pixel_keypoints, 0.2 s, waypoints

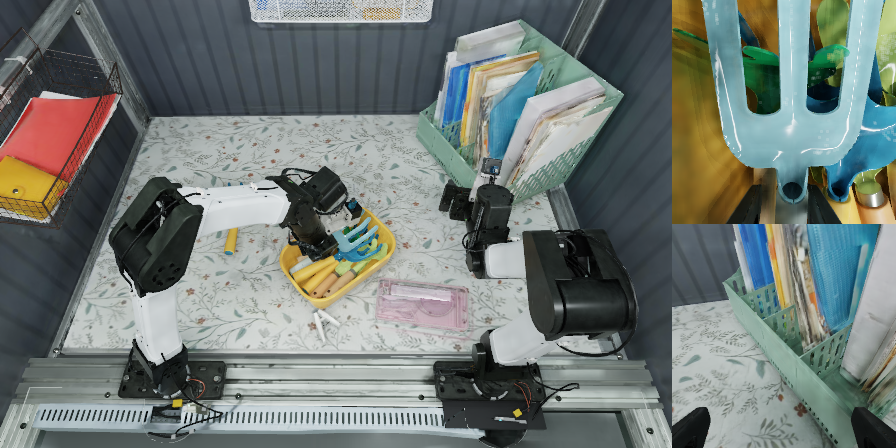R 303 -80 917, 13 -61 79, 99 15 -5, 90. L -28 58 930, 22 42 88, 52 71 -48, 28. Camera 840, -3 -56 -83

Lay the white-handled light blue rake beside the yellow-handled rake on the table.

R642494500 L473512516493554515484534512
